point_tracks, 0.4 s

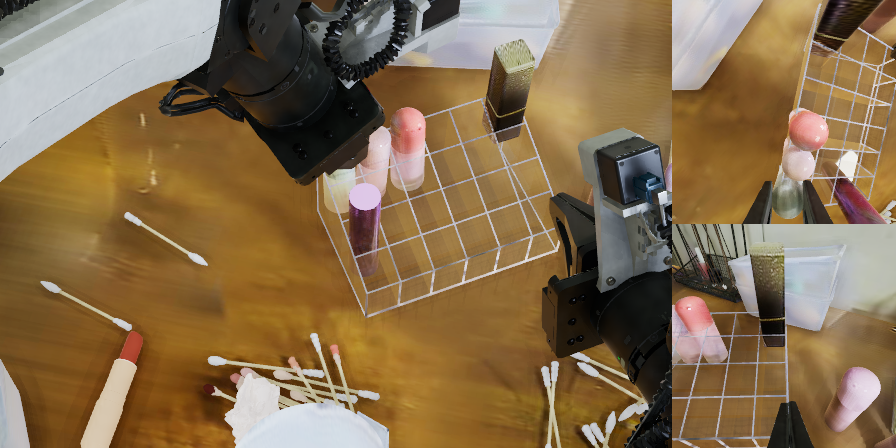R 152 -8 844, -34 -63 69, 93 -31 18, 1. L 4 -55 826, 34 30 89, 53 72 -44, 21. Camera 765, 0 -52 -86
0: (658.1, 336.8, 0.761)
1: (550.1, 216.9, 0.843)
2: (578.5, 207.2, 0.846)
10: (271.2, 64.8, 0.719)
11: (358.5, 162.1, 0.817)
12: (324.9, 118.5, 0.835)

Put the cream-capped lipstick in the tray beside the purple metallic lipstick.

0: (657.9, 340.3, 0.764)
1: (550.9, 221.6, 0.846)
2: (577.8, 212.5, 0.850)
10: (248.3, 29.3, 0.668)
11: (348.7, 115.1, 0.770)
12: (321.7, 79.4, 0.782)
